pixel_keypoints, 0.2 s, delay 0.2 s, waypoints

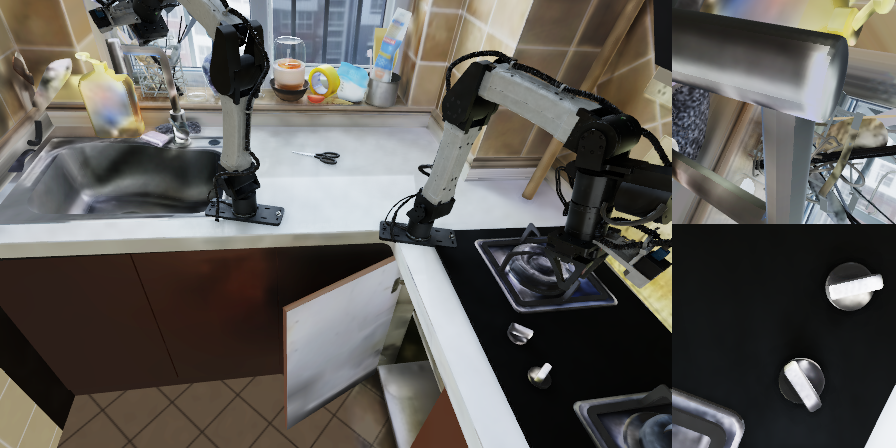R 410 92 654, 7 90 44, -85 29 -44, 49. L -487 -469 931, -62 17 77, -43 -89 -15, 48. Camera 663, 8 -75 -65

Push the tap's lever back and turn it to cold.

R749502487745583493717605493 L315172500297199501309234499
